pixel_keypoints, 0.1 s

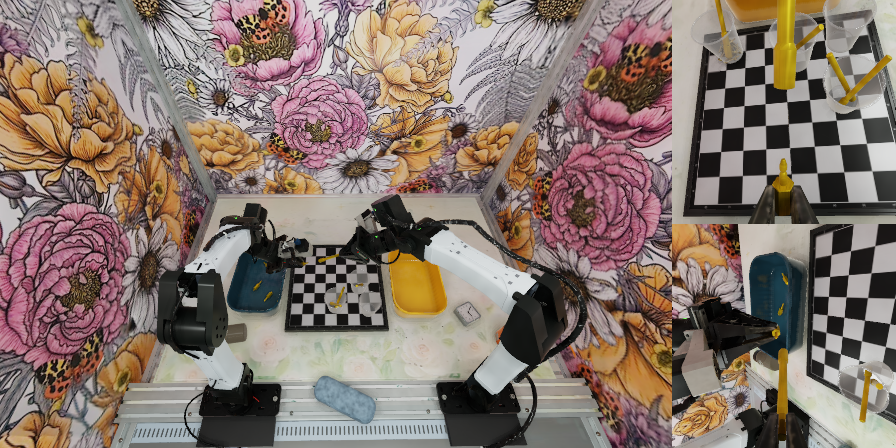R 21 79 774, -76 29 58, 63 50 59, 6. L -108 116 847, 68 40 61, -4 85 -52, 11. Camera 879, 1 -64 -77

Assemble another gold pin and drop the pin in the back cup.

R543522501502536500506540494 L430534488465558492466548485
